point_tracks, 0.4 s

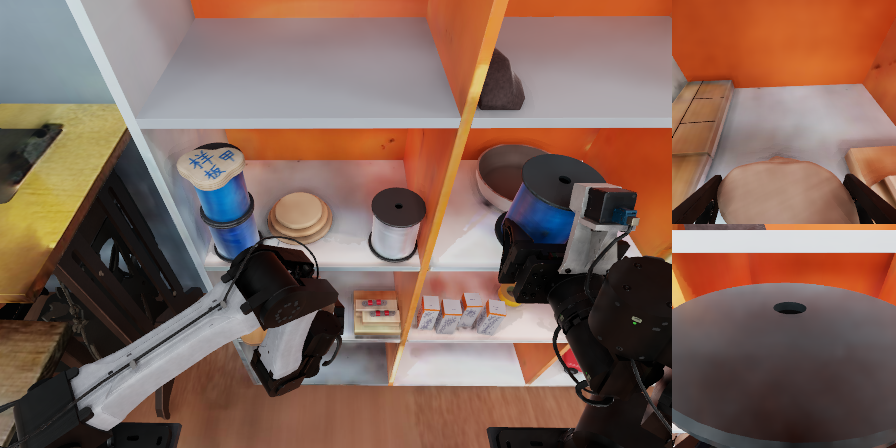R 250 5 476, 1 -66 75, 100 1 -1, 75. L -46 172 880, 6 -47 88, 100 5 -4, 88. Camera 862, -1 -65 -76
0: (587.1, 309.6, 0.386)
1: (501.8, 228.0, 0.476)
2: (579.9, 228.7, 0.475)
10: (309.4, 338.7, 0.774)
11: (339.5, 301.3, 0.878)
12: (292.1, 298.6, 0.882)

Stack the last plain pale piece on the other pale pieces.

0: (587.0, 309.7, 0.386)
1: (518.5, 228.3, 0.476)
2: (563.1, 228.7, 0.476)
10: (308.0, 341.4, 0.782)
11: (329.3, 304.1, 0.886)
12: (300.3, 302.1, 0.889)
